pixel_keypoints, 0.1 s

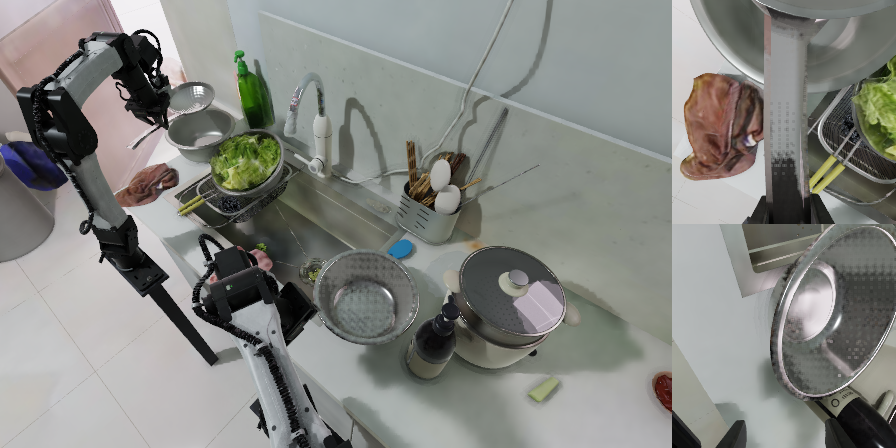R -56 179 679, 43 27 86, 65 -75 -9, 45. L -501 -284 1019, 3 50 86, 100 7 -7, 22. Camera 812, -1 -63 -77

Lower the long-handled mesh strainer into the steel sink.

R434635500459660500483619500 L306299498331350500324349499
